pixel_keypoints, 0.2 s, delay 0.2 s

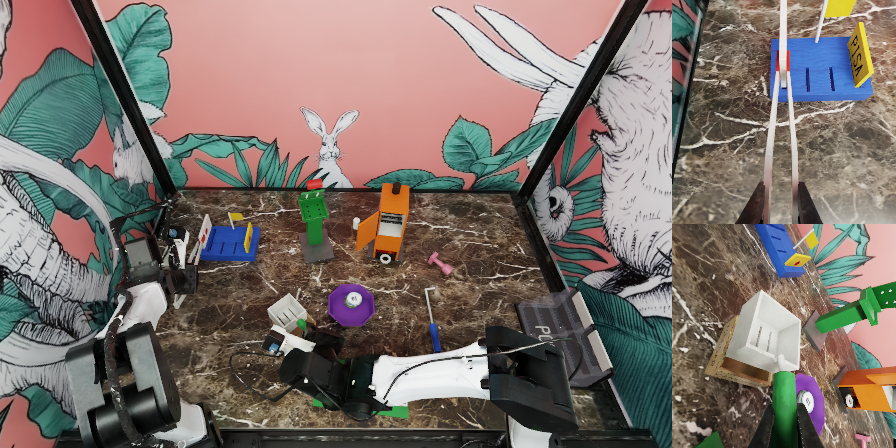R -57 228 798, -32 -32 89, 46 -87 -15, 16. L -356 116 900, -1 -4 100, 100 5 1, 22. Camera 887, 2 -64 -77

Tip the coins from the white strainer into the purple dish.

R492718513475665509479654511 L331587500358573500347572500
